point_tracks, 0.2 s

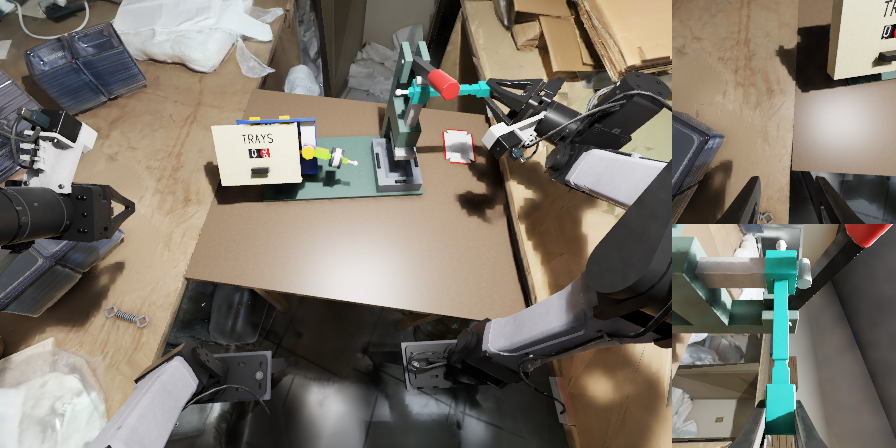R 273 -236 503, -77 -59 26, 1 -41 -91, 19. L -324 -26 413, 3 -14 99, 100 8 -2, 40. Camera 599, 1 -41 -91
0: (556.3, 124.1, 0.473)
1: (485.3, 99.1, 0.521)
2: (496.3, 80.7, 0.486)
10: (18.7, 215.1, 0.295)
11: (132.6, 207.9, 0.413)
12: (92.0, 204.5, 0.414)

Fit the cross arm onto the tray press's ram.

0: (554.0, 125.2, 0.470)
1: (485.4, 95.7, 0.510)
2: (491.0, 86.2, 0.492)
10: (18.6, 215.2, 0.294)
11: (132.8, 208.0, 0.413)
12: (92.0, 204.6, 0.414)
